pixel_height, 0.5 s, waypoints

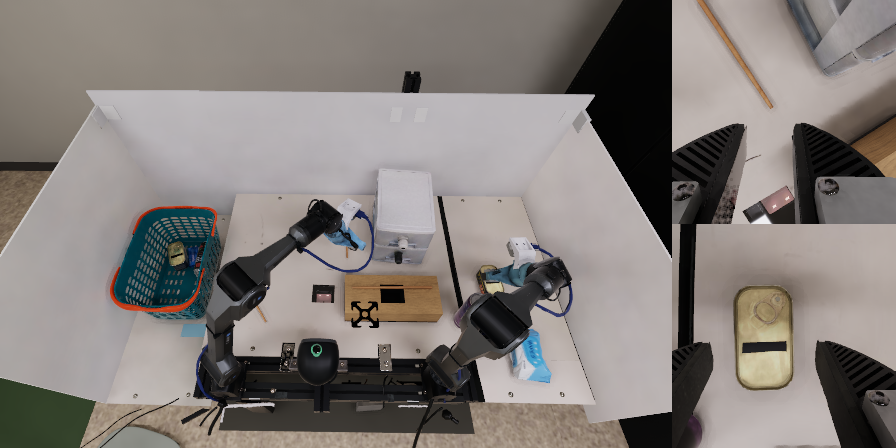R 491 929 448, -1 91 41, 100 0 2, 71. L 30 902 548, 22 94 27, 83 -4 -55, 30. Camera 1178, 0 83 56, 100 0 0

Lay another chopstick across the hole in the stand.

R501276248500500500501 L343213246507432486501
